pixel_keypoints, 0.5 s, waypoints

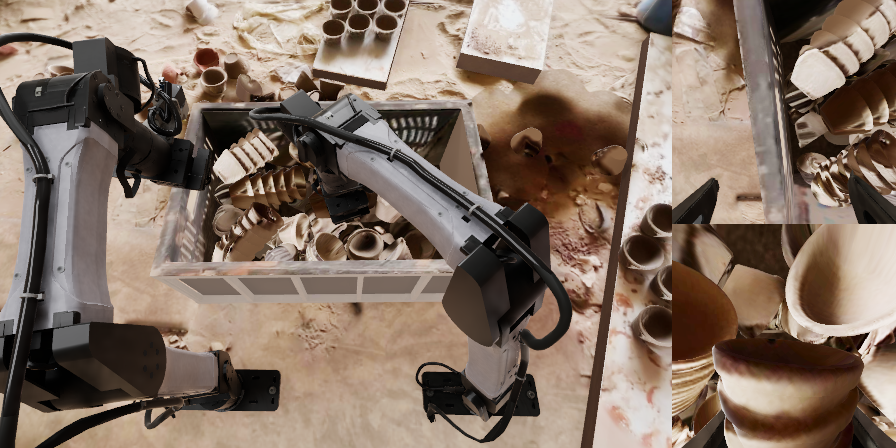R 14 -49 672, 9 23 97, 30 92 -25, 70. L -258 -82 601, 0 13 99, 99 15 -2, 90. Camera 748, -4 -41 -91

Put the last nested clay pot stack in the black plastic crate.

R505436521505453510513489525 L304390500377433500309418500
